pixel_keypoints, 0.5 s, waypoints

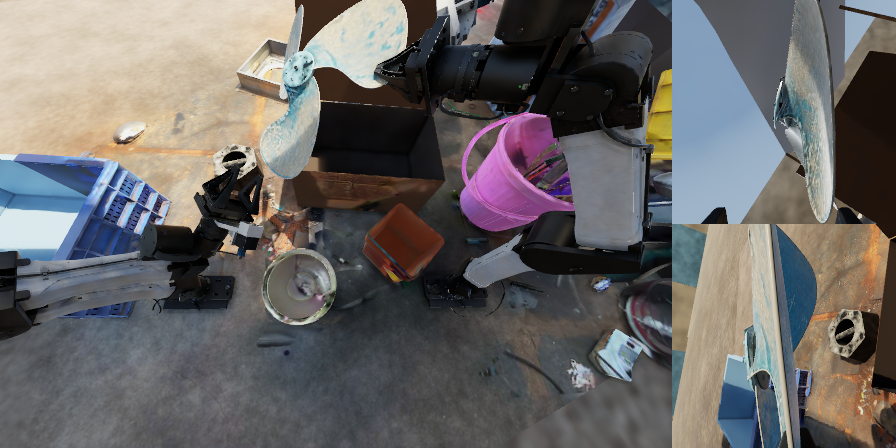R 74 -240 338, -77 -39 50, 47 19 86, 3. L -172 -90 416, 61 -75 -25, 51 13 85, 50. Camera 710, 5 -39 -92

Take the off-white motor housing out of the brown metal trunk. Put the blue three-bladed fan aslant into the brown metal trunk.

R666271435574256456578269445 L388504540433447567407429572
